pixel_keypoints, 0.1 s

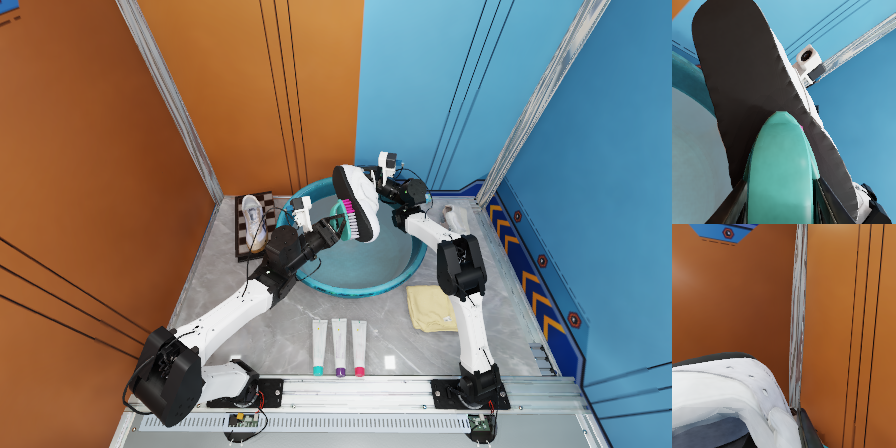R 53 -157 833, -90 -42 -12, 28 -76 58, 21. L 12 -12 728, 70 -57 42, 39 -18 -90, 43. Camera 882, 0 -64 -77

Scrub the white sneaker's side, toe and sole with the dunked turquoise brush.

R553448500517426507519419492 L478554475513509504509511451
